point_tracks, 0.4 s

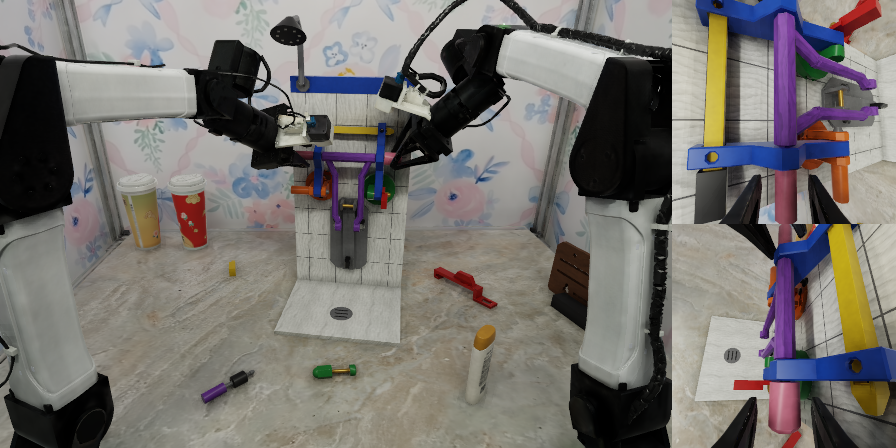R 109 -118 731, -67 51 54, 13 -63 76, 39. L -59 -126 750, 60 21 77, -9 98 -19, 33. Camera 484, 1 -92 -40
0: (454.7, 111.3, 0.666)
1: (398.0, 165.5, 0.709)
2: (398.7, 148.2, 0.754)
10: (252.7, 128.0, 0.657)
11: (301.7, 167.9, 0.745)
12: (304.9, 139.7, 0.755)

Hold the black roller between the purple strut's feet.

0: (472.5, 100.5, 0.645)
1: (412.0, 155.8, 0.689)
2: (412.6, 138.0, 0.734)
10: (234.7, 121.8, 0.633)
11: (285.7, 168.7, 0.721)
12: (289.7, 131.3, 0.735)
